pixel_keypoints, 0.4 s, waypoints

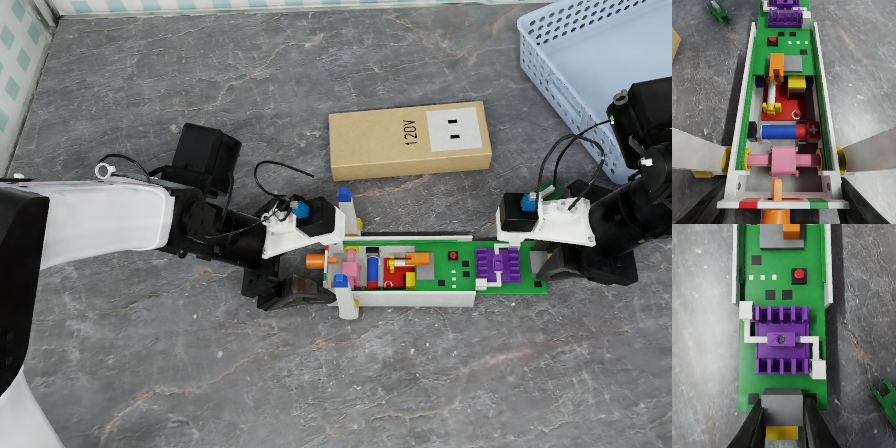R 234 42 707, -41 41 82, 4 -89 46, 26. L -13 49 745, 83 29 47, -4 89 -46, 72. Camera 713, -9 -47 -88

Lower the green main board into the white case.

R769490504690579507687535500 L395521502485614508489519502
